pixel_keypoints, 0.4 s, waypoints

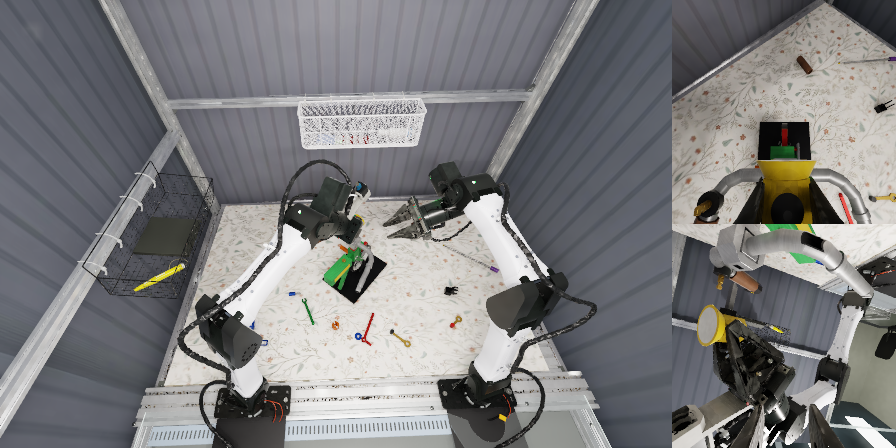R 135 16 706, -90 37 22, 25 88 -41, 32. L 50 1 774, 46 3 89, 77 49 -41, 28. Camera 898, -1 -64 -77

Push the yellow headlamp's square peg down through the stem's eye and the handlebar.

R599483500550494502557525498 L498501502521505509515500494
